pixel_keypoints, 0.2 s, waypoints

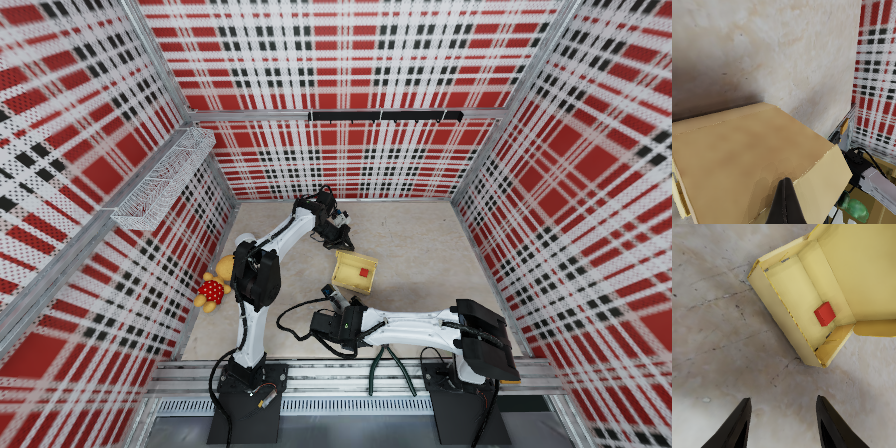R 54 266 698, 11 -4 99, 72 -68 -11, 49. L 54 85 767, 71 54 44, 66 -32 -68, 0. Camera 799, -1 -64 -77

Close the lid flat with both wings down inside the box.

R518650514508624514531620508 L490516476515541486511543486
